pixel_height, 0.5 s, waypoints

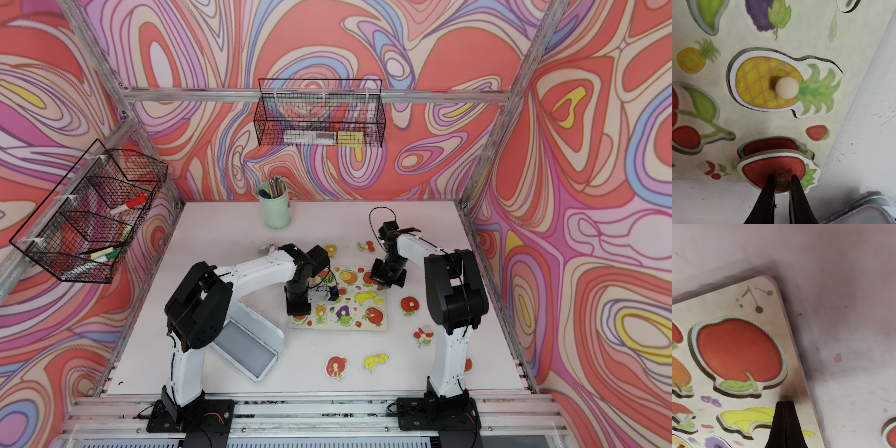R 145 872 477, -19 98 -4, 93 17 -33, 0. L -108 857 385, -4 100 -9, 13 -8 -99, 12. Camera 895, 0 76 65, 100 0 0

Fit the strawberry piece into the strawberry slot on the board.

R380286023500500500500 L299311034501500500488
